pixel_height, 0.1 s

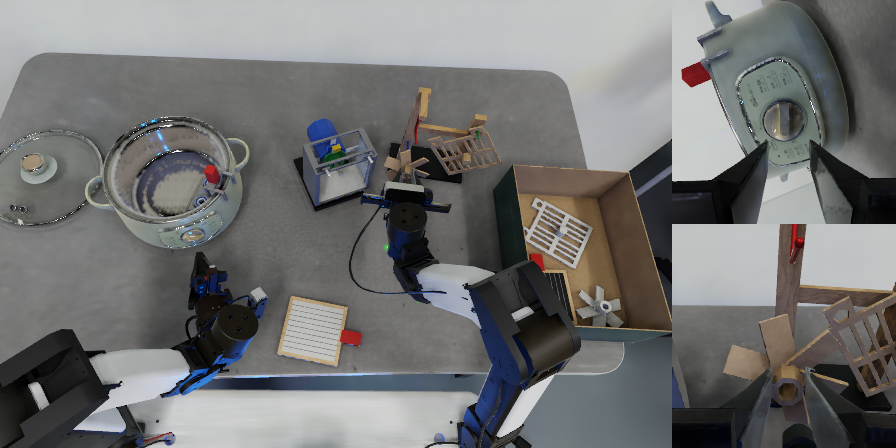R 185 747 464, 14 20 97, 99 -3 -14, 22. L -202 760 274, -36 18 91, -22 93 -28, 29. Camera 852, 5 90 43, 100 -6 0

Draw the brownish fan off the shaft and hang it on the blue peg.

R407171116504500502478 L199263092500500500501
